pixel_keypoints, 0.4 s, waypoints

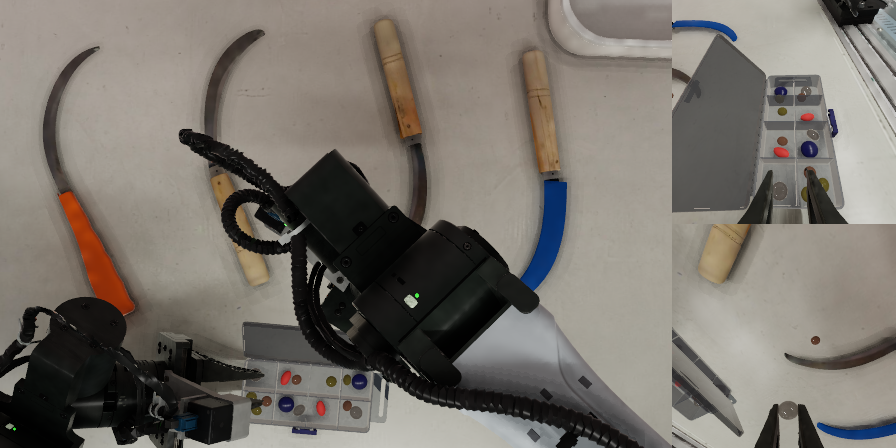R 32 47 580, -8 3 100, 54 -84 7, 12. L -86 164 631, 86 9 49, -8 100 -5, 24. Camera 676, 4 -7 -100

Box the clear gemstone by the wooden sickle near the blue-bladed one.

R535748440502696453524667451 L291754501411783503415710503
